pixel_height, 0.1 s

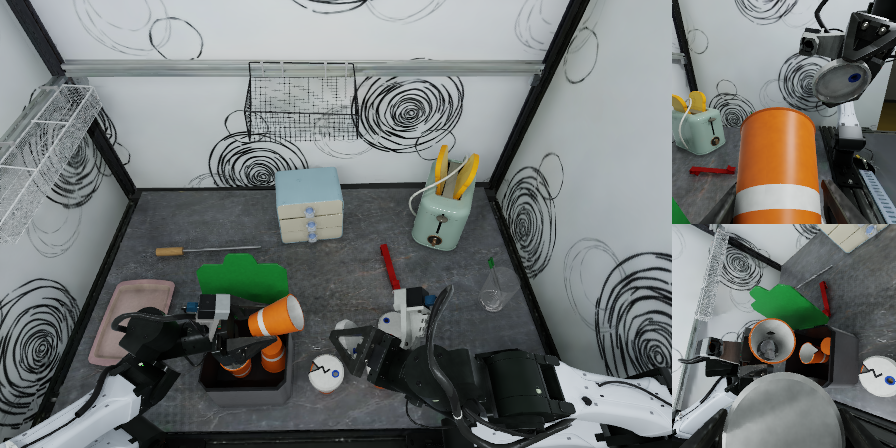R 32 573 233, -72 42 55, 56 82 12, 74. L -112 630 294, 98 -11 15, 16 2 -99, 54. Camera 895, 1 77 63, 100 -1 0

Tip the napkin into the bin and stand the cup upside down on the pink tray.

R348342290503494487486 L259328249496505518476
